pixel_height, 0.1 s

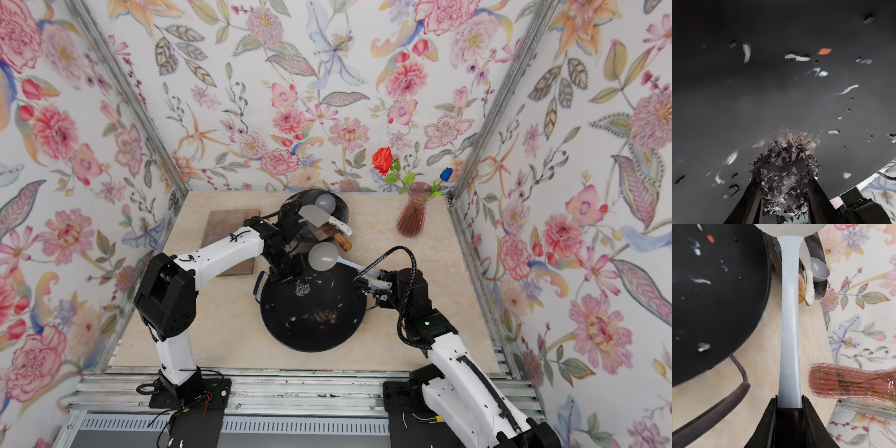R 140 724 402, -27 51 82, 27 -78 57, 20. L -103 775 400, 37 92 -14, 90 -32 30, 31. Camera 875, 1 77 64, 100 -1 0

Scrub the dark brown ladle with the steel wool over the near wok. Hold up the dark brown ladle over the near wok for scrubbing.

R381264166492516516480 L306291078514494525469
